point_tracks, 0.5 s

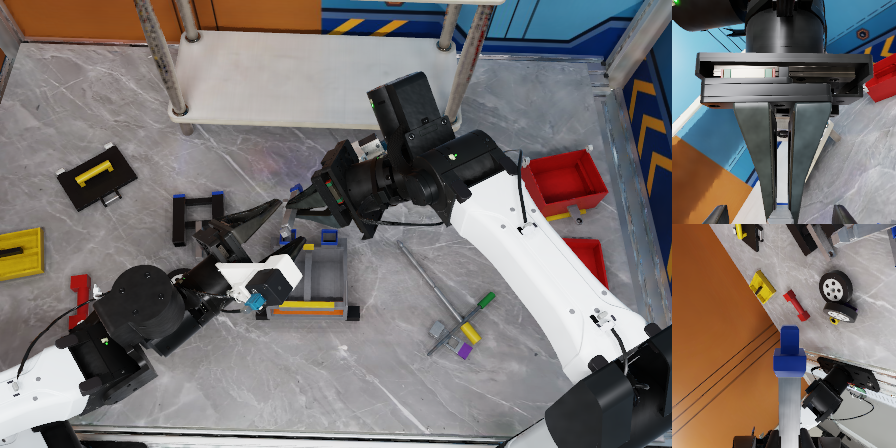R -46 -21 718, -83 22 52, 47 77 42, 10. L -61 2 690, 72 -62 32, 47 77 42, 53. Camera 890, 2 -43 -90
0: (383.8, 181.1, 0.656)
1: (292.0, 197.0, 0.712)
2: (304.1, 216.0, 0.724)
10: (202.8, 292.7, 0.652)
11: (299.7, 249.4, 0.705)
12: (267.7, 201.0, 0.674)

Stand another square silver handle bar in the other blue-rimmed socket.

0: (383.9, 181.3, 0.656)
1: (294.0, 200.1, 0.714)
2: (302.1, 213.0, 0.722)
10: (202.8, 292.5, 0.651)
11: (299.4, 248.2, 0.703)
12: (268.7, 201.8, 0.673)
